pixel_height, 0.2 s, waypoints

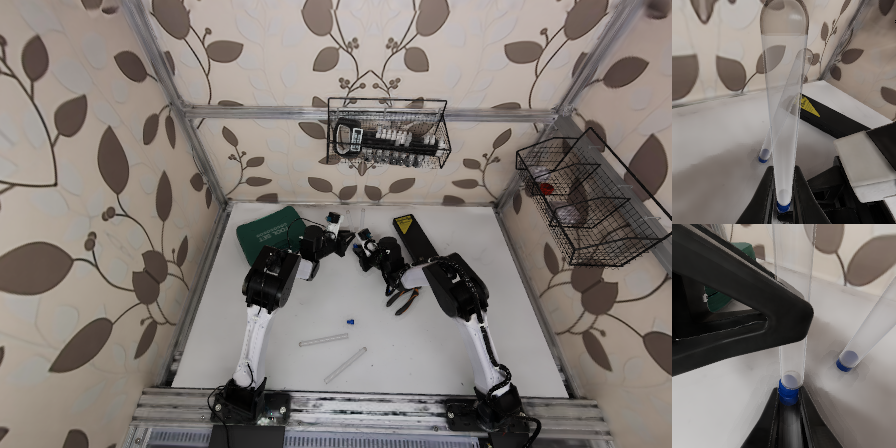R 67 906 608, -61 40 68, 75 1 66, 14. L 44 839 626, 77 20 60, 63 -31 -71, 14. Camera 918, -1 78 63, 100 1 0

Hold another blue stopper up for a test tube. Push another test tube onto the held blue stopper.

R357249012500500499486 L351236074498499500486
